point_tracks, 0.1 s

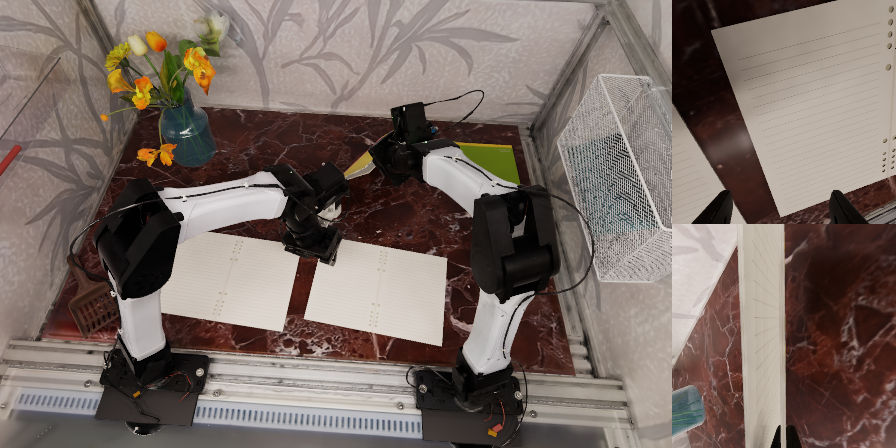R 100 -148 950, -29 -13 95, 58 76 28, 2. L -34 70 874, 21 55 81, 89 23 -38, 58. Camera 860, 2 -53 -85
0: (402.6, 159.0, 0.837)
1: (376.8, 156.1, 0.947)
2: (382.1, 163.9, 0.954)
10: (305.0, 226.2, 0.777)
11: (336.6, 261.9, 0.859)
12: (304.1, 252.2, 0.889)

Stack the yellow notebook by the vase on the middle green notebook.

0: (415.9, 152.0, 0.832)
1: (395.7, 141.7, 0.942)
2: (399.3, 149.4, 0.949)
10: (312.6, 242.8, 0.789)
11: (337.6, 281.8, 0.869)
12: (303.8, 268.8, 0.897)
